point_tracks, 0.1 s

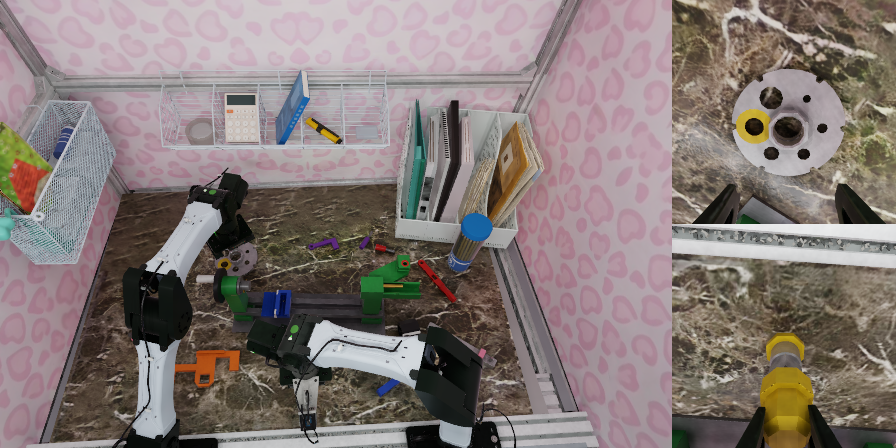R -63 332 855, -1 57 82, -99 7 -7, 28. L -275 61 1042, -11 43 89, 81 -48 34, 63. Camera 979, 0 -57 -82
0: (304.3, 361.4, 0.756)
1: (318.2, 375.7, 0.857)
2: (296.1, 377.9, 0.853)
10: (226.0, 227.7, 0.935)
11: (246.0, 239.4, 1.056)
12: (217.9, 254.9, 1.028)

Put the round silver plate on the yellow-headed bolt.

0: (304.8, 360.0, 0.747)
1: (312.6, 375.3, 0.846)
2: (303.3, 376.2, 0.845)
